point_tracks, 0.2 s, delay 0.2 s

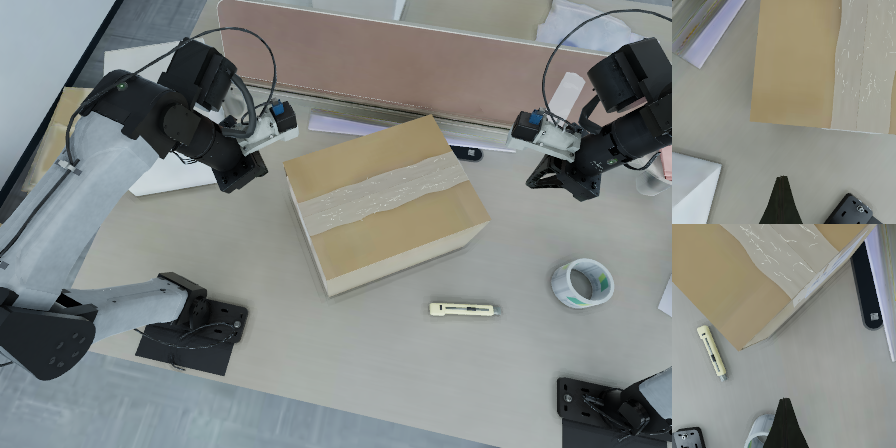R 325 -68 603, -35 29 89, 38 -82 42, 0. L -125 -88 612, 39 17 91, 44 83 -35, 0. Camera 749, 0 -36 -93
0: (608.6, 147.6, 0.496)
1: (533.5, 187.2, 0.598)
2: (535.4, 177.8, 0.607)
10: (210.6, 144.3, 0.503)
11: (263.1, 175.8, 0.608)
12: (258.7, 166.4, 0.615)

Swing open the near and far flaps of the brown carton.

0: (592.8, 140.6, 0.499)
1: (519.6, 183.0, 0.599)
2: (520.2, 173.2, 0.607)
